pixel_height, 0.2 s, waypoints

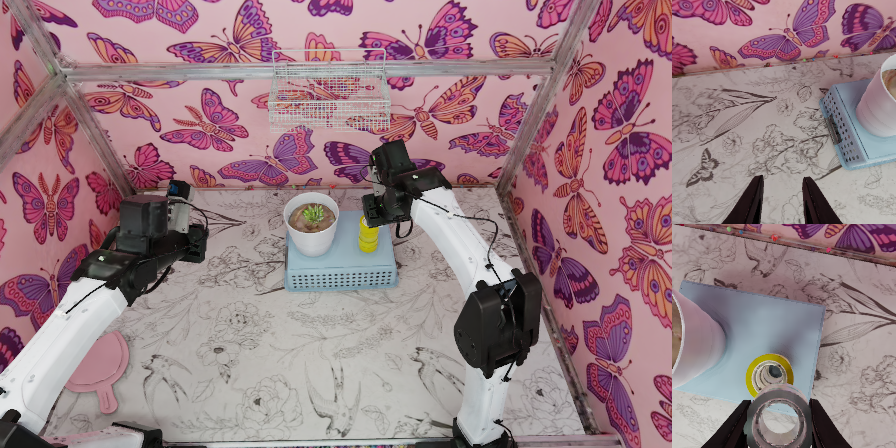R 93 673 581, -15 85 50, 97 2 26, 44. L -286 634 500, 13 61 79, 99 0 -16, 30. Camera 892, 0 77 63, 100 0 0

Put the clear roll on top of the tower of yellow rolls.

R374213214499499499490 L198232258500500500501
